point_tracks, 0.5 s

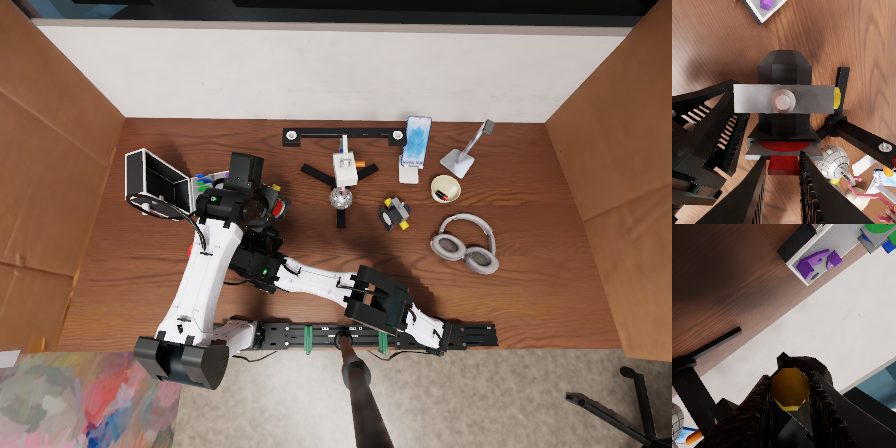R -207 -10 813, -14 -69 71, -81 -33 -48, 22. L -172 -43 731, 6 -6 100, 43 -90 -8, 19. Camera 902, 2 -33 -94
0: (260.3, 252.8, 0.727)
1: (269.1, 222.8, 0.823)
2: (255.1, 217.8, 0.803)
10: (251.5, 207.1, 0.611)
11: (271.2, 199.9, 0.729)
12: (264.9, 213.9, 0.733)

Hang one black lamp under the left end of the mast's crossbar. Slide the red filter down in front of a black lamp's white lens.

0: (260.2, 252.9, 0.727)
1: (265.5, 221.6, 0.818)
2: (258.8, 219.2, 0.808)
10: (255.3, 207.7, 0.626)
11: (272.7, 203.9, 0.744)
12: (269.5, 211.0, 0.746)
